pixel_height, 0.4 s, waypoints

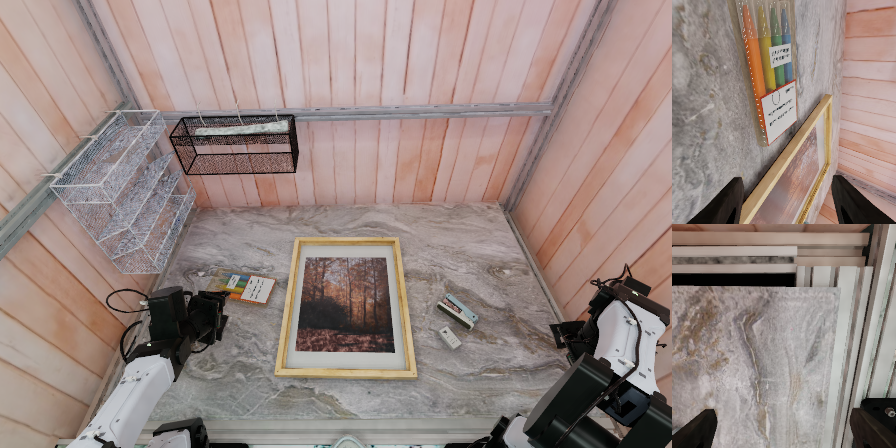R 470 722 270, 13 99 0, 1 0 -100, 88. L -297 720 426, 23 59 77, 18 -81 56, 59. Camera 828, -2 72 70, 100 3 0

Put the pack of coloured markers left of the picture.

R573367106500500500499 L227303110500503498501
